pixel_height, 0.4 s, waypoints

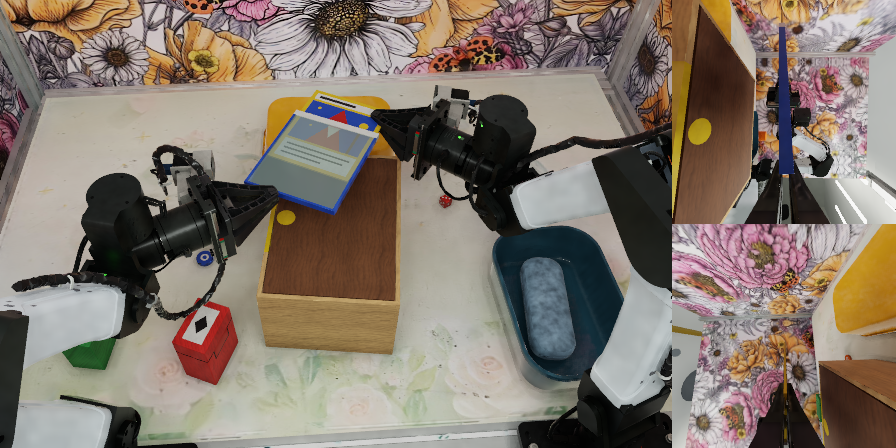R 61 596 654, -82 0 57, -1 100 -3, 3. L -85 589 503, 88 1 48, 0 -100 1, 7. Camera 813, 0 79 61, 100 0 0

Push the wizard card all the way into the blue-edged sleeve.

R377121224503500499497 L268196226501499500493
